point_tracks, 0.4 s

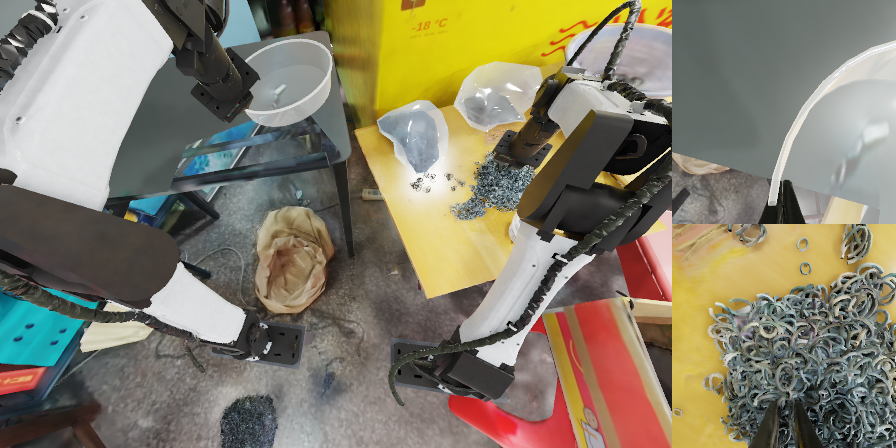R 462 -159 594, 27 24 93, 77 53 -35, 13. L -192 -241 449, -8 -9 99, 66 -75 -1, 3. Camera 548, -11 -44 -89
0: (530.4, 139.2, 0.482)
1: (499.1, 163.1, 0.600)
2: (511.8, 168.4, 0.588)
10: (215.7, 72.1, 0.329)
11: (246.3, 102.7, 0.448)
12: (239.1, 111.1, 0.449)

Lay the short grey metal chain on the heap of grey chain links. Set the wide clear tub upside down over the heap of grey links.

0: (528.7, 141.5, 0.485)
1: (498.7, 164.9, 0.602)
2: (509.9, 169.6, 0.592)
10: (215.8, 72.0, 0.330)
11: (246.0, 103.1, 0.448)
12: (239.4, 110.6, 0.449)
